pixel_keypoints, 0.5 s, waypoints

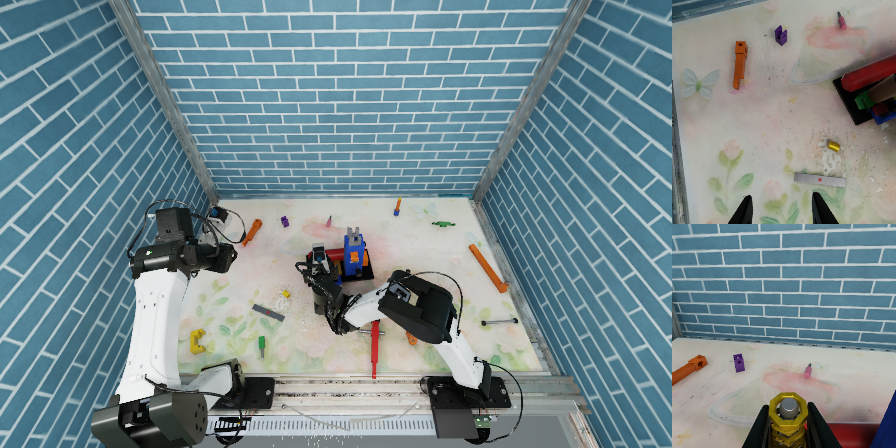R -55 85 850, -14 -76 64, 99 -11 8, 22. L -285 78 719, 15 5 99, 97 18 -15, 37. Camera 861, -1 -64 -77

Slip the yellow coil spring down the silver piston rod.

R487595514478544513488542512 L362549500403547498380540501
